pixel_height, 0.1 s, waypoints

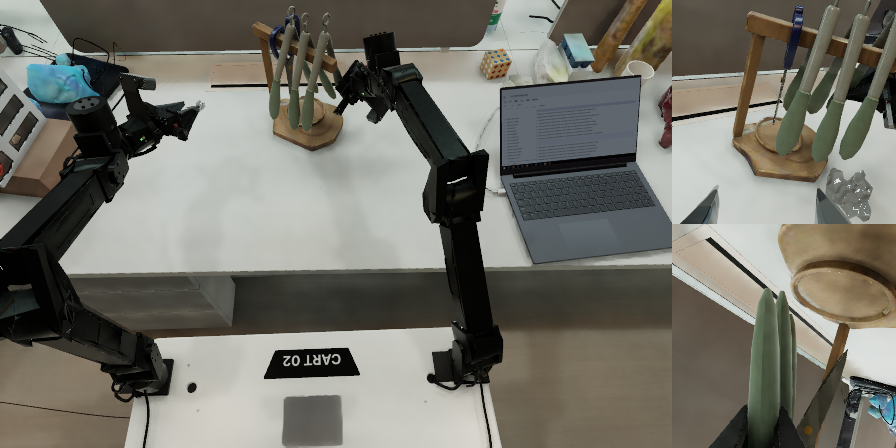R 10 694 760, -49 61 63, -58 31 -75, 15. L -296 604 592, 58 23 79, 81 -29 -51, 46. Camera 847, 0 88 48, 100 0 0

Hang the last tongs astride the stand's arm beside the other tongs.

R340085148499502500485 L188109243500500500499
